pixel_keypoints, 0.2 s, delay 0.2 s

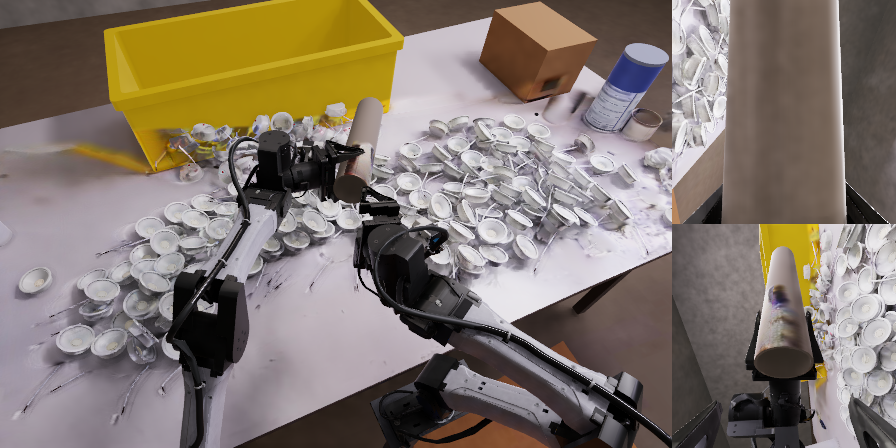R 53 -20 723, -20 -64 74, -5 76 65, 92. L 43 -118 832, 93 -21 29, 3 -75 -66, 70. Camera 874, 0 -61 -79

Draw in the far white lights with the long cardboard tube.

R543534535527431530522502528 L466431500521401517520431484
